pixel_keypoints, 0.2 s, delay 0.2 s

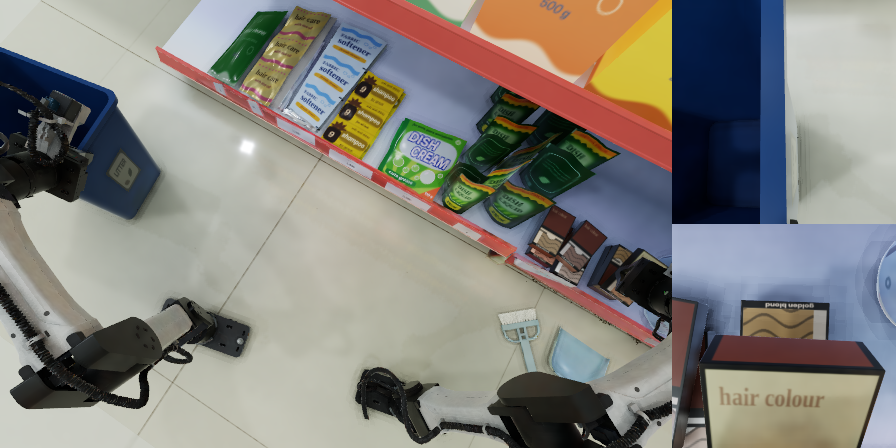R 529 99 663, 22 -12 97, 84 54 -12, 46. L -418 -111 621, 6 -37 93, 89 44 12, 6. Camera 861, 0 -23 -97

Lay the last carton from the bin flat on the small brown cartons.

R845598518788575515801587522 L181418505253392497242383500
